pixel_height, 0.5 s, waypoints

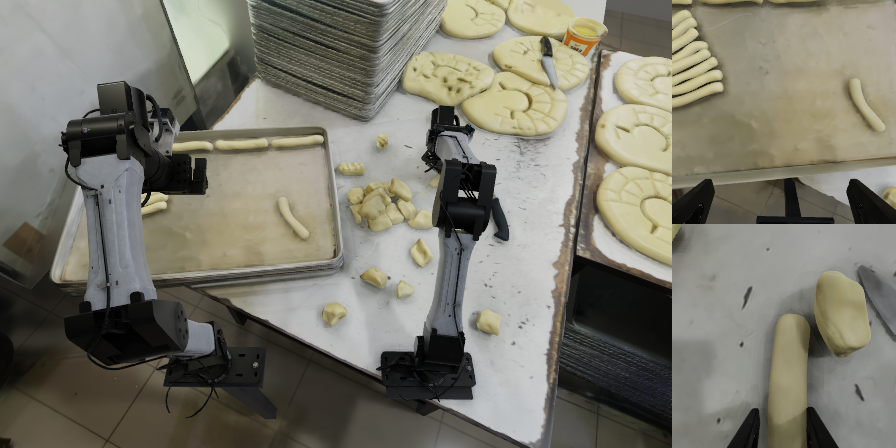R 338 844 728, 36 86 35, 69 1 -73, 33. L -288 574 448, 1 91 42, 100 -1 2, 95. Camera 867, 2 85 53, 100 -2 0

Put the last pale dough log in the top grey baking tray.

R445171017499500500489 L179184293
